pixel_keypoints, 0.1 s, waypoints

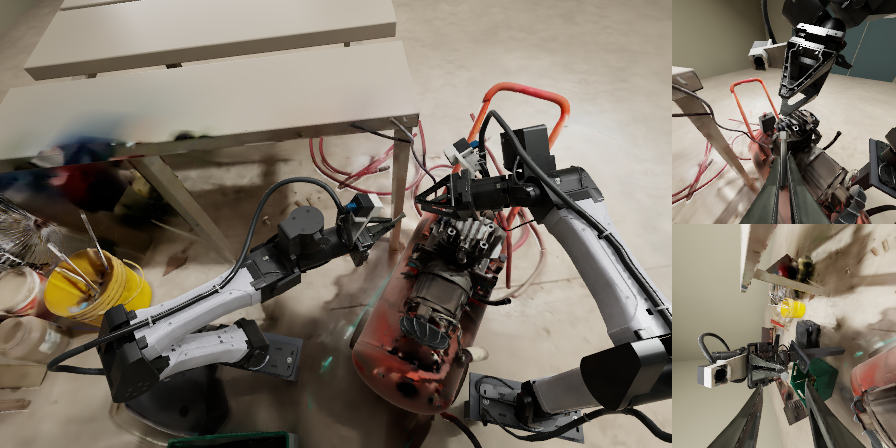R 169 -40 658, -87 11 49, 49 29 82, 40. L 101 0 677, 91 -29 29, 40 78 -48, 6. Camera 1343, -9 -49 -87

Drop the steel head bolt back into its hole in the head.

R647462513576469515585483507 L495529499553506502549495498
